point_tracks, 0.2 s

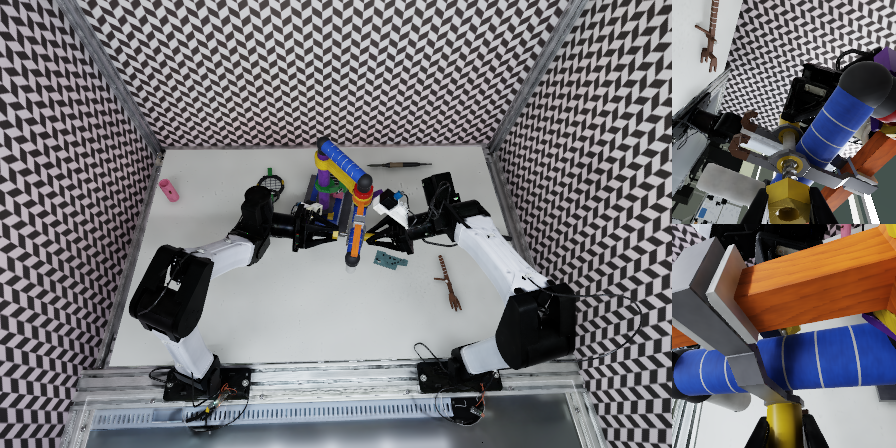R 84 31 826, -90 23 37, 11 -70 70, 20. L -8 22 830, 99 15 -4, 11 -83 -55, 24. Camera 943, 2 -49 -87
0: (422.8, 225.7, 0.782)
1: (371.7, 243.7, 0.812)
2: (372.3, 231.4, 0.840)
10: (282.5, 225.4, 0.834)
11: (333.6, 225.4, 0.817)
12: (331.7, 240.8, 0.842)

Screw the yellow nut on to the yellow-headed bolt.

0: (422.8, 225.8, 0.782)
1: (371.9, 240.6, 0.819)
2: (372.2, 234.4, 0.833)
10: (282.7, 225.5, 0.834)
11: (333.2, 229.7, 0.824)
12: (332.4, 236.6, 0.835)
